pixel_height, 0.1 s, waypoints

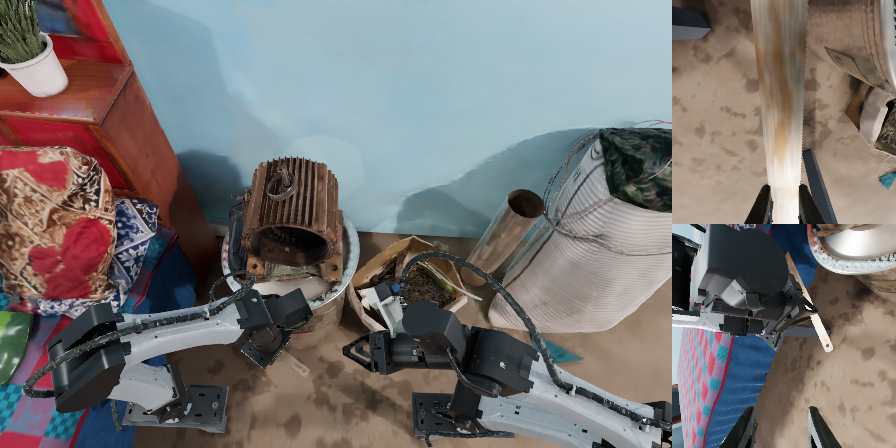R 44 731 188, -80 58 15, 60 74 31, 36. L -120 918 237, 7 100 2, 58 -5 81, 19. Camera 1373, 1 85 52, 100 -1 0

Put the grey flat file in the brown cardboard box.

R351346649499509499501 L276344505499500495487
